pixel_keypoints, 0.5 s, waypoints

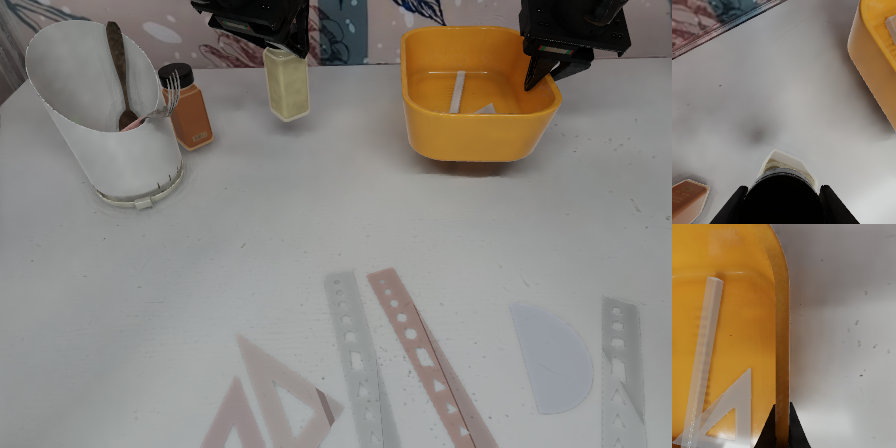R 235 -172 523, -10 43 90, 99 15 3, 6. L -61 -206 498, 32 25 92, 85 35 -39, 45. Camera 360, -3 -70 -71

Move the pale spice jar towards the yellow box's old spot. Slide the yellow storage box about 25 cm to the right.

R894151469815281477831287479 L526122457564232487547227452
